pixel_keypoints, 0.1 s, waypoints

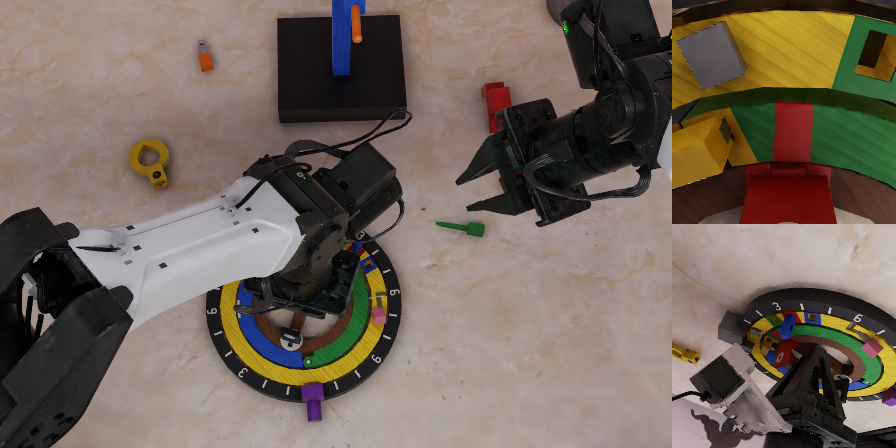R 130 -31 744, -57 27 78, 35 94 -6, 24. L -33 77 864, -1 36 93, 96 25 -9, 12. Camera 845, 0 -39 -92

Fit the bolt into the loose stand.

R746377506630403503655479510 L466554505489615504448600505
